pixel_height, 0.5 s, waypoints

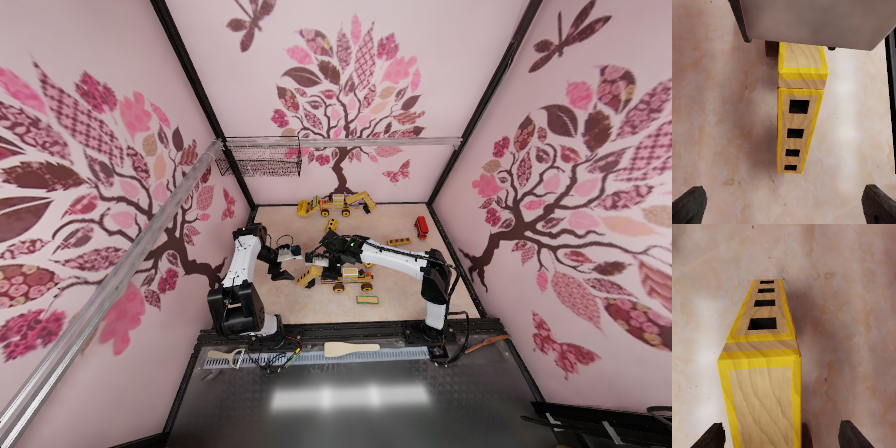R -48 729 356, -49 87 4, 2 -3 100, 63. L -175 701 357, 59 81 1, 6 -2 -100, 88. Camera 871, 0 77 64, 100 0 0

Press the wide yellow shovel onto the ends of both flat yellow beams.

R320270154497495508501 L292267170500500500500
